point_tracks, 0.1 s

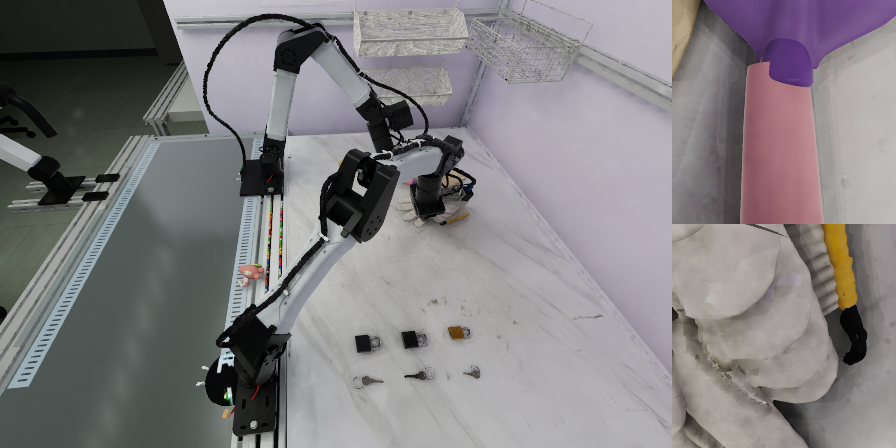R 246 -21 831, 17 54 82, 11 82 -56, 12. L 188 -149 961, 38 79 48, -52 61 -59, 27. Camera 615, 0 -68 -73
0: (428.1, 189.0, 0.732)
1: (422.9, 211.8, 0.840)
2: (426.1, 221.1, 0.823)
10: (383.0, 143.3, 0.904)
11: (391.5, 181.4, 0.947)
12: (397.4, 173.8, 0.975)

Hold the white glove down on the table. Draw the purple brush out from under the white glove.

0: (427.3, 191.7, 0.740)
1: (421.8, 214.2, 0.847)
2: (425.0, 223.4, 0.830)
10: (372.0, 131.0, 0.899)
11: (382.4, 169.0, 0.943)
12: (387.4, 163.4, 0.964)
